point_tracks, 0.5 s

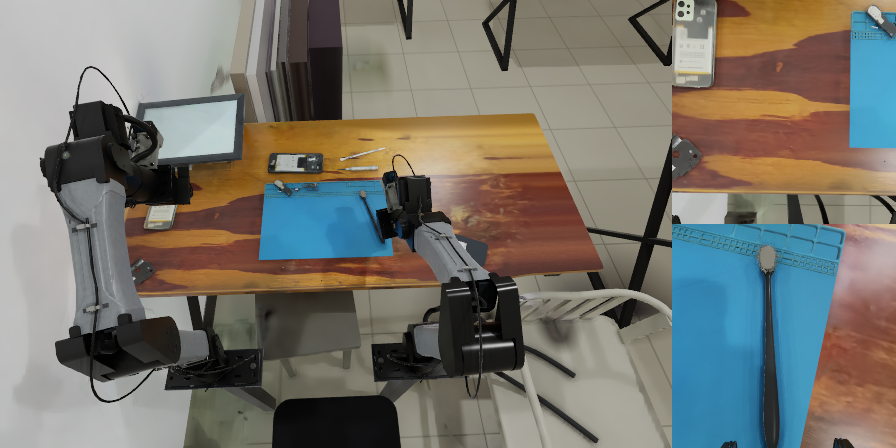R 133 -15 928, -16 -9 98, 96 -25 14, 43. L -330 -60 719, -1 7 100, 100 -6 1, 92. Camera 890, -1 -52 -85
0: (406.0, 222.1, 0.810)
1: (377.5, 221.1, 0.924)
2: (401.1, 215.0, 0.933)
10: (132.1, 181.3, 0.599)
11: (194.6, 191.1, 0.719)
12: (136.4, 194.6, 0.718)

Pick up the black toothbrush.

0: (399.2, 227.5, 0.836)
1: (372.5, 225.3, 0.949)
2: (393.0, 219.7, 0.957)
